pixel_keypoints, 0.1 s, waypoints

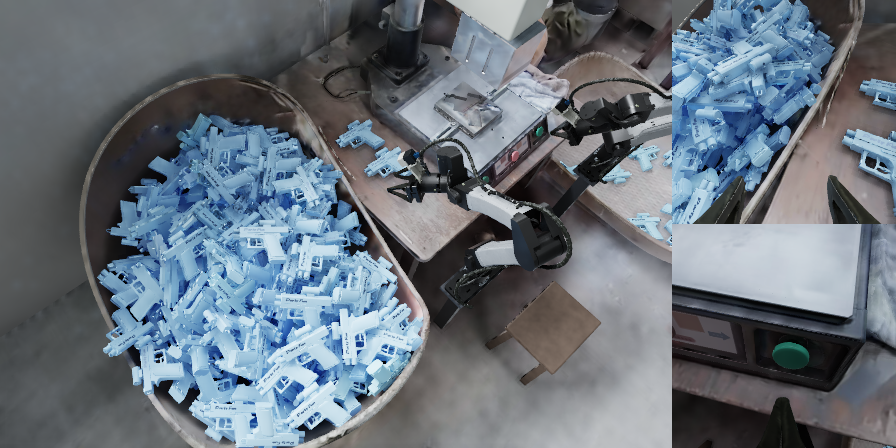R 723 -302 1552, -54 2 84, 57 -73 37, 0. L 171 -121 1366, -86 -5 51, 37 -74 56, 62. Camera 1319, 0 -46 -89

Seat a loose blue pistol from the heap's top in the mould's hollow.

R752354500714369499719360501 L592450491553436488547469480
